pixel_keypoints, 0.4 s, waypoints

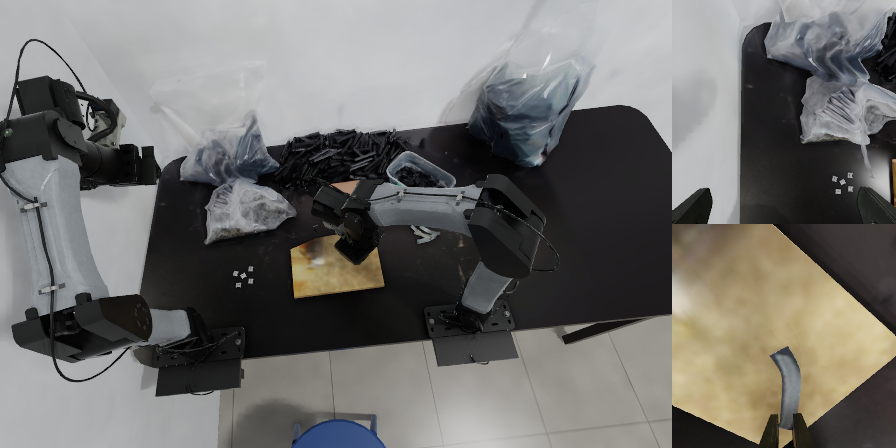R 55 69 864, 3 42 91, 67 -68 29, 10. L -388 -95 682, -4 3 100, 100 -9 4, 92. Camera 854, -2 -48 -88

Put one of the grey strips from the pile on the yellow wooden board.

R471544486470575488479573480
